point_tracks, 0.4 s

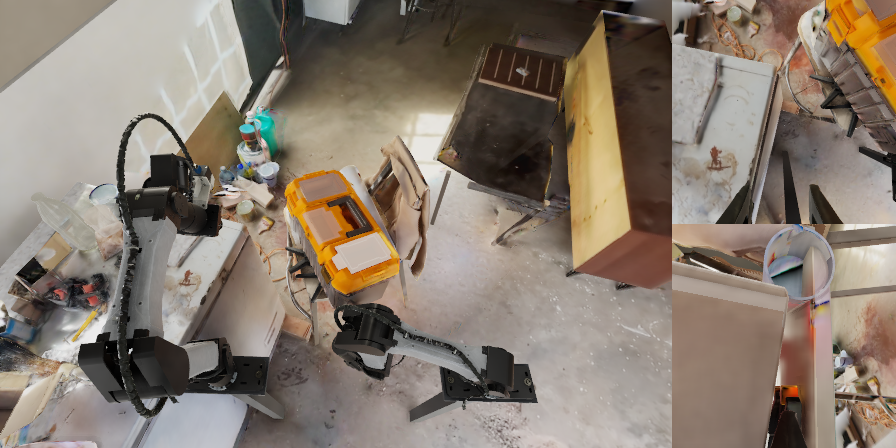R 78 239 1097, 11 -78 61, 12 62 77, 0. L -283 0 806, 6 12 99, 100 6 -6, 36. Camera 910, -1 -54 -84
0: (358.5, 339.7, 1.023)
1: (361.2, 300.0, 1.089)
2: (361.6, 302.9, 1.104)
10: (185.9, 216.6, 0.687)
11: (223.1, 224.9, 0.805)
12: (198.9, 223.5, 0.808)

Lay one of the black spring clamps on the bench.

0: (357.2, 335.9, 1.006)
1: (359.6, 295.8, 1.072)
2: (360.0, 298.9, 1.087)
10: (205.4, 230.2, 0.735)
11: (240.2, 233.1, 0.851)
12: (218.0, 231.0, 0.857)
